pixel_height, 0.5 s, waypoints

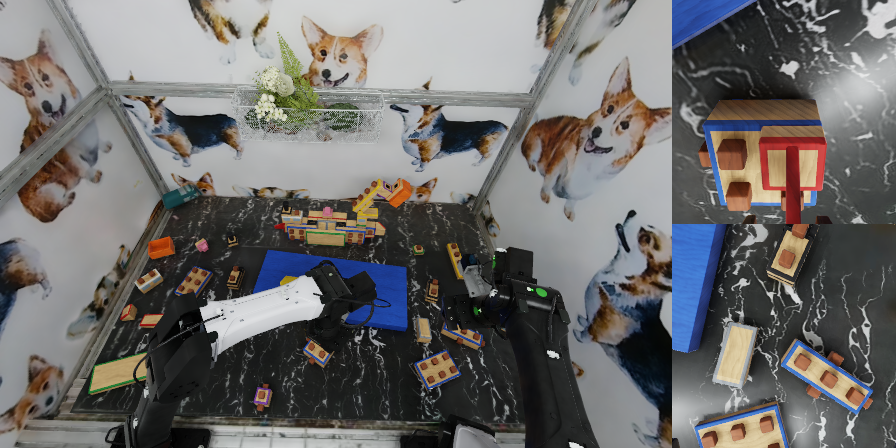R 304 636 291, -4 93 37, 99 0 11, 93. L -10 723 256, -3 100 -2, 83 1 -56, 26. Camera 803, 2 76 65, 100 -2 0

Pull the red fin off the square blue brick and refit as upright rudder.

R464312167500500500500 L328342068502500497499
